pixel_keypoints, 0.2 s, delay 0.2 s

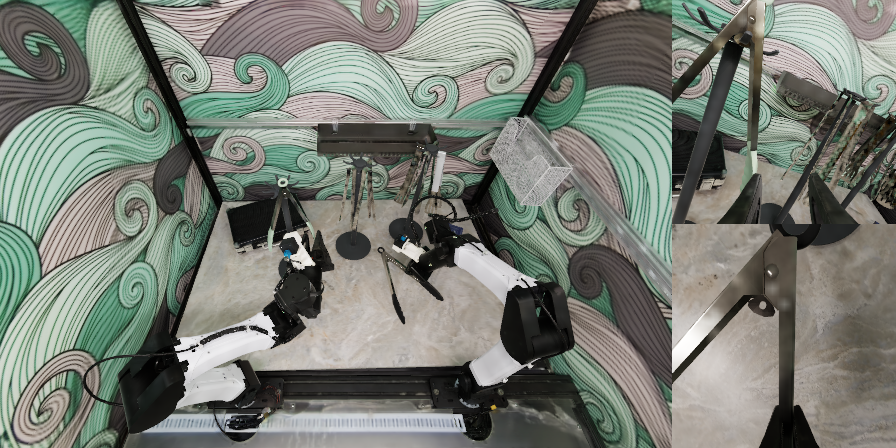R 238 153 894, -37 41 83, 61 -57 55, 7. L -61 34 708, 0 -84 54, 91 -22 -35, 33. Camera 887, 0 -65 -76

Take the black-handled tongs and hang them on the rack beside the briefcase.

R596556443560567439563561435 L465594505491530493472530512
